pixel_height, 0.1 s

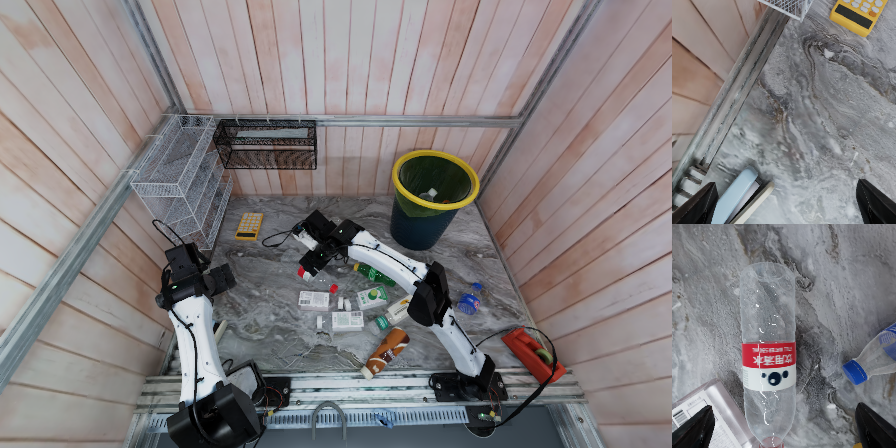R -59 767 464, -34 90 28, 60 -2 80, 90. L -349 714 344, -24 85 48, 88 -2 47, 90. Camera 895, 1 78 62, 100 -1 0

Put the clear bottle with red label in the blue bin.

R318264112493499493501 L211284180500500500501
